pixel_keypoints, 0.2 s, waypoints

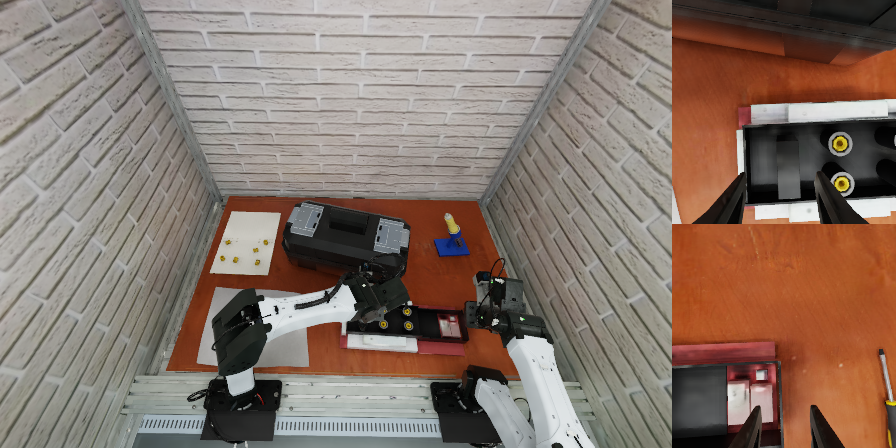R 396 253 807, 8 18 98, 100 4 -9, 31. L 77 232 802, 6 23 97, 100 5 -7, 48. Camera 895, 1 -63 -78

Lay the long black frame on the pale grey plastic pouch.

R657649496627639495642640498 L530627503537627503516624500
